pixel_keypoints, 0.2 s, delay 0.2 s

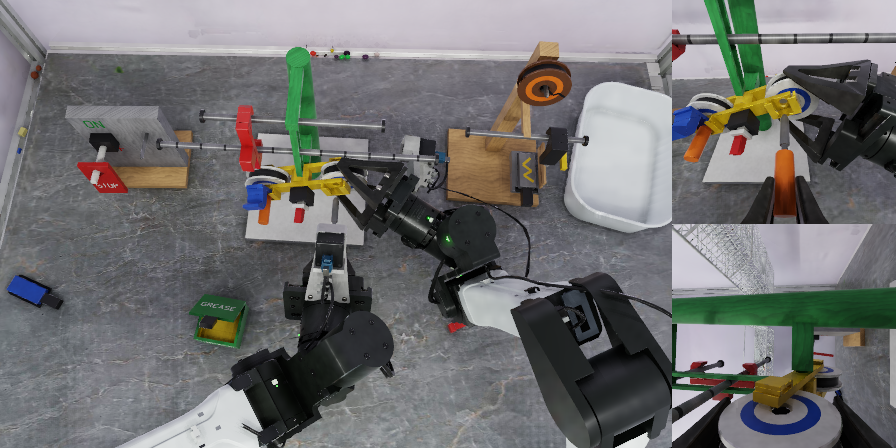R 12 -66 718, -84 -54 6, -13 31 94, 63. L -5 32 675, 7 -77 64, 100 6 -3, 14. Camera 817, 0 -33 -94

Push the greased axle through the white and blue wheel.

R576495493505406499498441491 L489663500504538500489537500
